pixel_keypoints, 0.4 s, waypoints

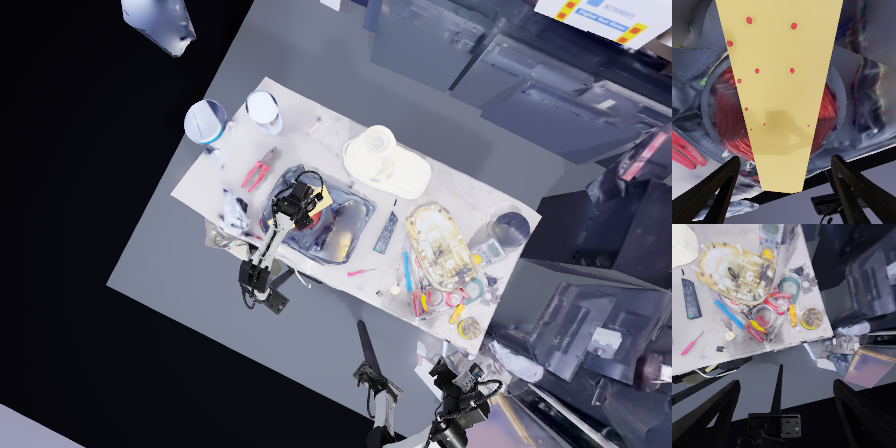R 389 481 1072, 32 -35 88, 77 63 -4, 94. L -147 -46 1296, 3 3 100, 54 84 -4, 93. Camera 1416, 0 -4 -100

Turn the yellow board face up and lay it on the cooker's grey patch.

R616759500 L458477492472499492456459493
